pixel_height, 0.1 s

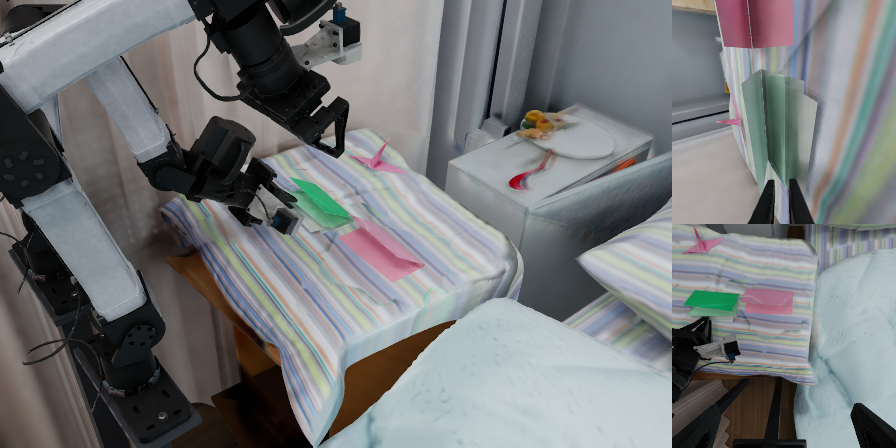R -30 406 719, 35 89 30, 63 1 -77, 95. L -82 677 954, 69 56 46, -47 83 -31, 12. Camera 716, 0 61 80, 100 0 0

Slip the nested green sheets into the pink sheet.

R311132310 L294199041500500500529
